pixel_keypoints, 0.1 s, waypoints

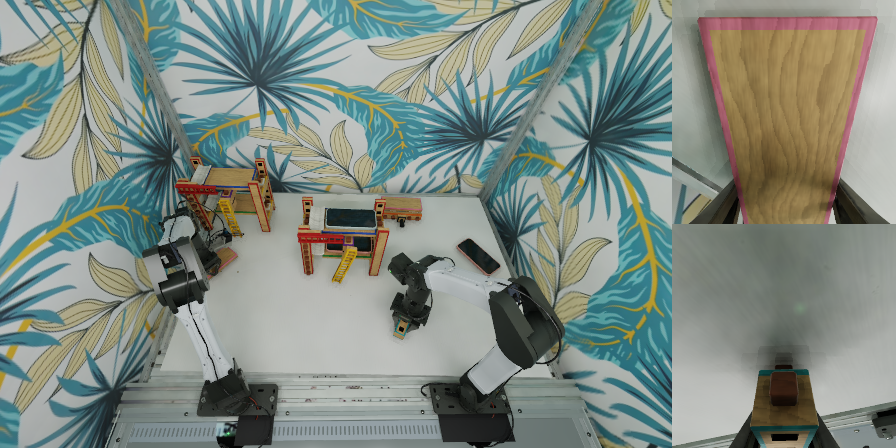R 199 303 860, -13 79 59, 88 37 -30, 31. L -438 149 995, -1 63 78, 77 50 -39, 63. Camera 896, 2 -62 -78

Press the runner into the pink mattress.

R582600457560635455566639472 L358525462375560476367550459
